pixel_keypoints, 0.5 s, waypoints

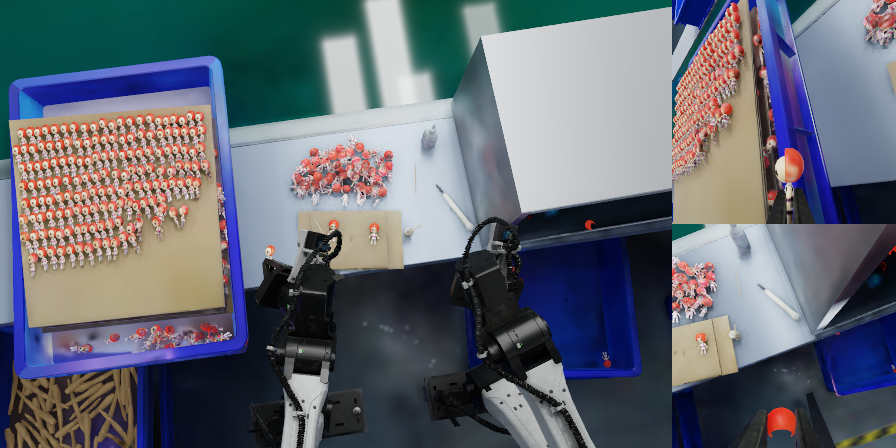R 236 75 1207, 4 -37 93, 97 22 5, 17. L -115 71 1265, -47 -52 72, 73 23 64, 5. Camera 1413, 0 -23 -97

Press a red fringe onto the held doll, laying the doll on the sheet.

R562523505563487508579501504 L519611555483534521480530519
